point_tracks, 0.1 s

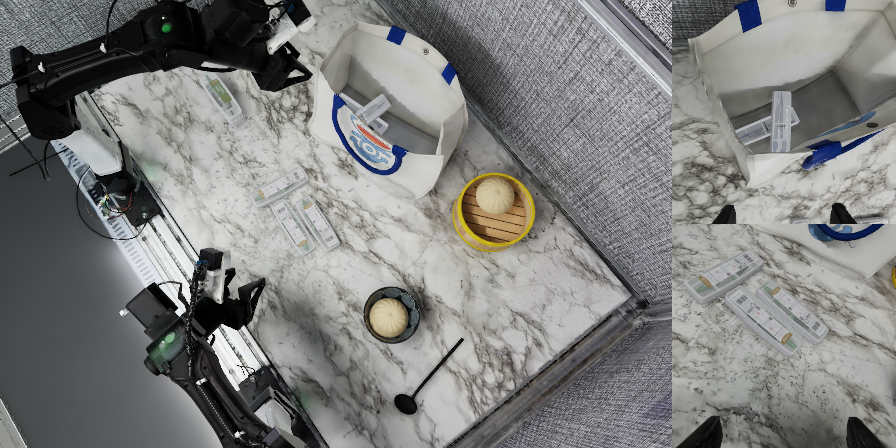R -170 103 1009, 49 -50 72, 87 26 -41, 63. L -67 -282 962, 69 -3 72, 44 81 -39, 49. Camera 1167, 0 -26 -97
0: (201.6, 320.0, 0.923)
1: (226.7, 272.9, 1.026)
2: (262.7, 286.4, 0.992)
10: (243.2, 51.2, 0.876)
11: (306.6, 78.6, 0.949)
12: (290.5, 51.7, 0.976)

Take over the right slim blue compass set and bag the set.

done
